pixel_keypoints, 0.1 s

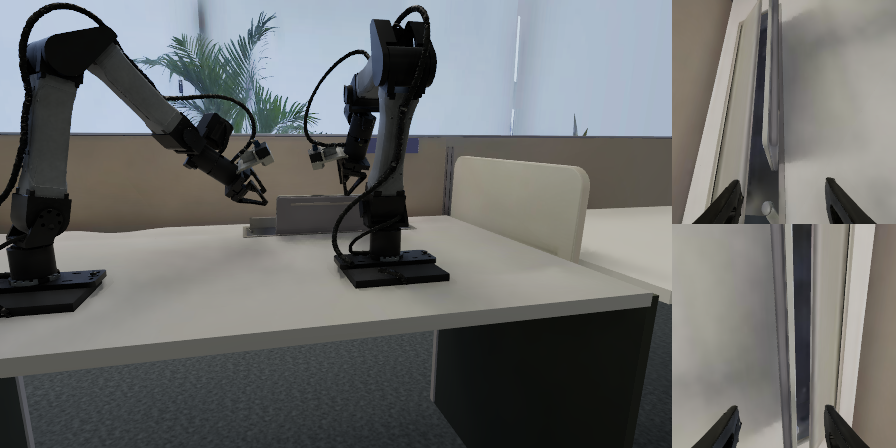R 25 -100 1041, -23 81 54, -17 -57 80, 57. L -186 -71 1001, 71 49 51, 21 55 -81, 56. Camera 252, 0 -98 -20

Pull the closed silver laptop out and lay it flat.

R519381501509454504504433497 L389414504432461507430440500
